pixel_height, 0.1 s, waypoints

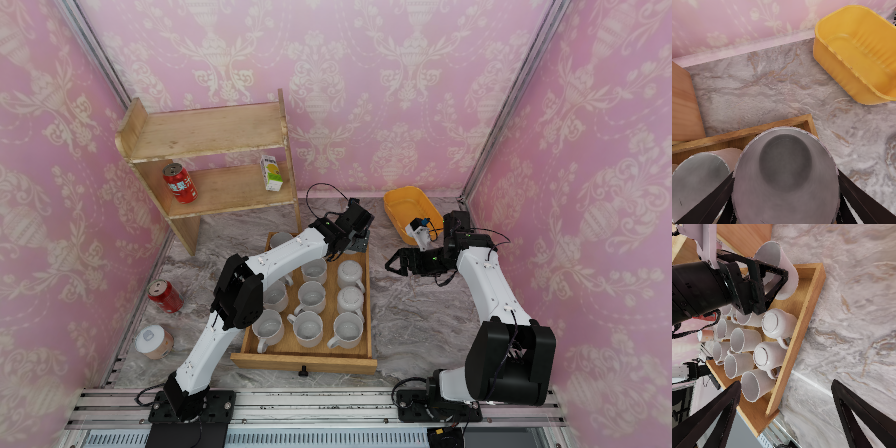R 172 704 426, -61 74 29, 79 54 28, 94. L 40 761 572, 16 76 63, 97 1 -26, 77. Camera 890, 0 77 63, 100 1 0

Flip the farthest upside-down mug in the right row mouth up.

R401267186499501501501 L352240112506501495485
